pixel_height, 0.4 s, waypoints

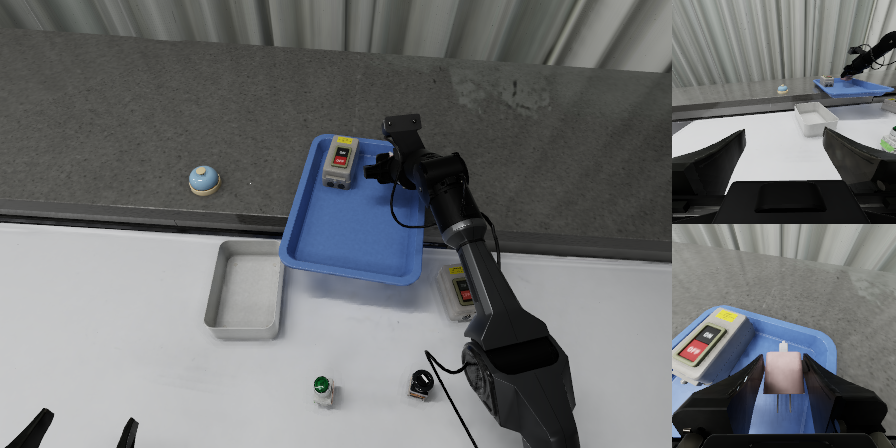R 114 536 530, -11 60 79, 99 -1 15, 42. L -306 526 70, 9 13 99, 99 8 -11, 100. Camera 689, 0 82 58, 100 0 0

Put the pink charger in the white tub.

R400143207510500503495 L087426163
